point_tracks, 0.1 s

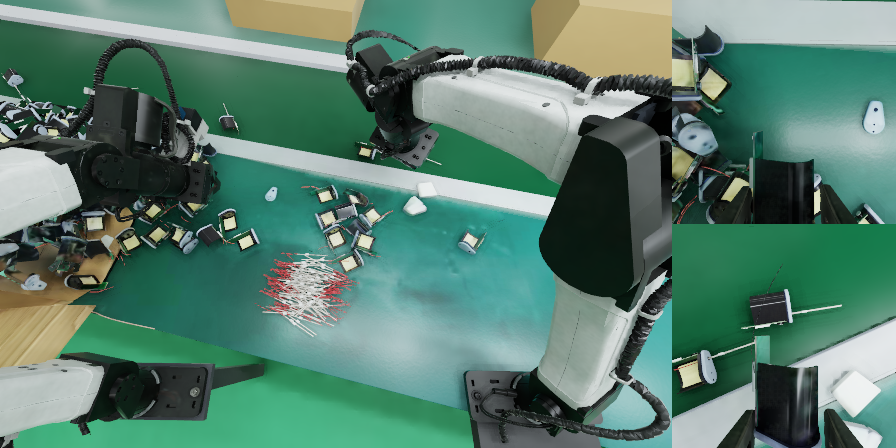R 142 -145 583, 31 4 95, 80 53 -29, 41. L -247 -77 548, 12 -6 99, 98 19 -11, 41. Camera 557, -1 -41 -91
0: (400.7, 130.6, 0.469)
1: (393.9, 144.6, 0.591)
2: (420.3, 158.5, 0.574)
10: (158.7, 177.0, 0.430)
11: (219.9, 185.9, 0.545)
12: (190.0, 180.4, 0.552)

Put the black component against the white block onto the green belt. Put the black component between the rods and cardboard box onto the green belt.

0: (402.1, 118.4, 0.484)
1: (390.8, 133.4, 0.607)
2: (415.9, 142.9, 0.595)
10: (177.5, 156.0, 0.452)
11: (230.4, 169.3, 0.568)
12: (203.9, 164.5, 0.573)
